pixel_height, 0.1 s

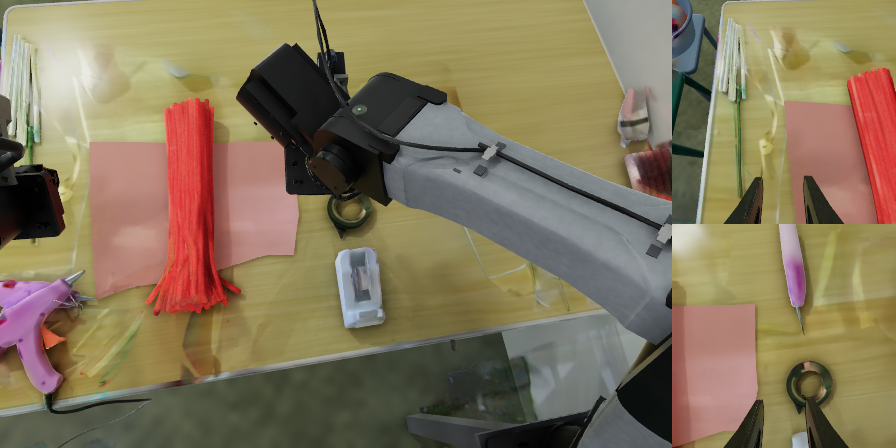R 36 520 271, 0 90 44, 100 -3 6, 31. L -291 507 230, -7 71 70, 99 -1 11, 30. Camera 632, 8 93 35, 100 -9 0

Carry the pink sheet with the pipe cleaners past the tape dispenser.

R308162098505504502499 L055185098501500501499
